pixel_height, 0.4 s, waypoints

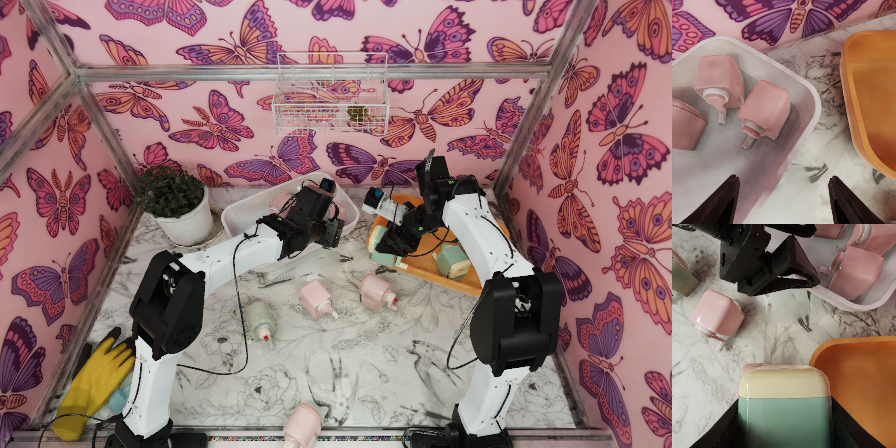R 105 685 522, -54 82 21, 41 3 91, 55. L -30 737 612, 28 67 69, 92 2 -39, 67. Camera 879, -1 77 64, 100 1 0

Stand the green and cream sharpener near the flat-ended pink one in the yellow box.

R420199184503552500460 L307256150503417504499
